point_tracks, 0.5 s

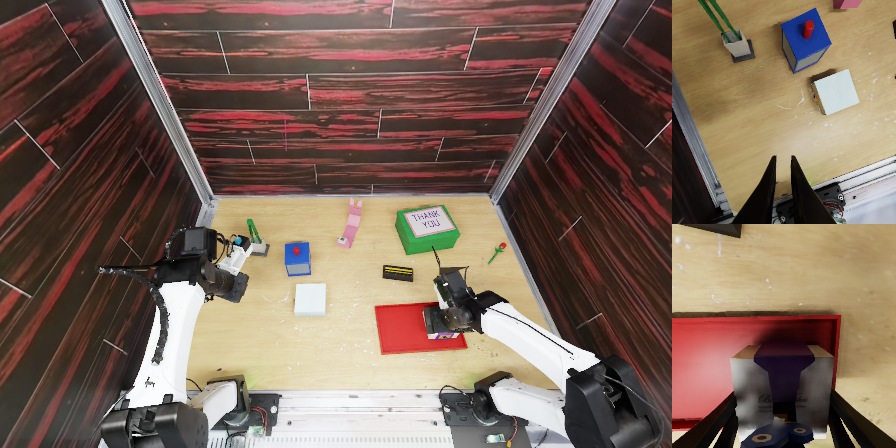R 299 280 858, 1 41 91, 100 -4 1, 78. L -243 158 770, 16 28 94, 93 26 -24, 17. Camera 883, -1 -64 -77
0: (456.6, 317.1, 0.749)
1: (424.4, 323.4, 0.857)
2: (458.7, 321.7, 0.859)
10: (215.0, 281.0, 0.657)
11: (246.8, 288.3, 0.766)
12: (234.2, 283.7, 0.775)

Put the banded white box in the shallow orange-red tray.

0: (456.0, 317.4, 0.753)
1: (424.1, 323.7, 0.861)
2: (456.8, 321.8, 0.864)
10: (214.9, 281.0, 0.657)
11: (246.8, 288.3, 0.766)
12: (234.1, 283.7, 0.775)
